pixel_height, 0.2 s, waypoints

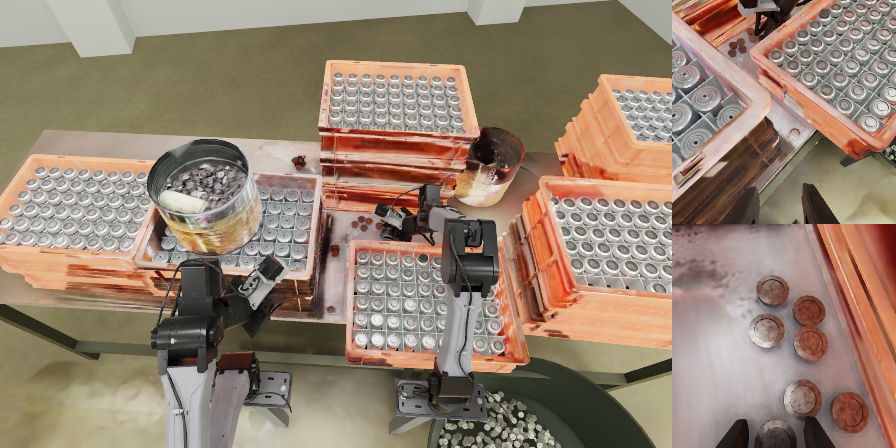R 158 952 610, -61 73 31, 31 -14 94, 35. L -113 694 288, 58 64 51, 66 1 -75, 26. Camera 969, 1 83 55, 100 -1 0

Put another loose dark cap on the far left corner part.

R386232014499500498497 L277296274500500500500
